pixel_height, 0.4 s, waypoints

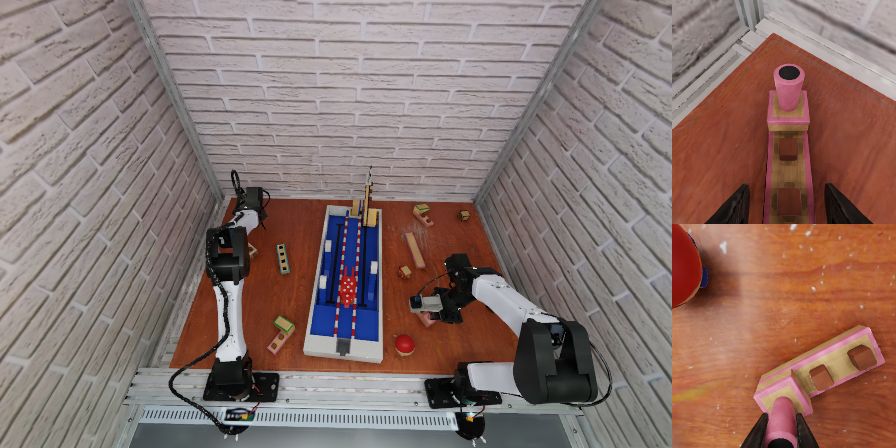R 310 836 311, -25 97 -2, 0 2 100, 17. L -352 853 734, -42 69 59, 81 -1 59, 51. Camera 890, 1 78 63, 100 -1 0

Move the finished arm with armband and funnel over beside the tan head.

R433316054500500500483 L250216026500501500501
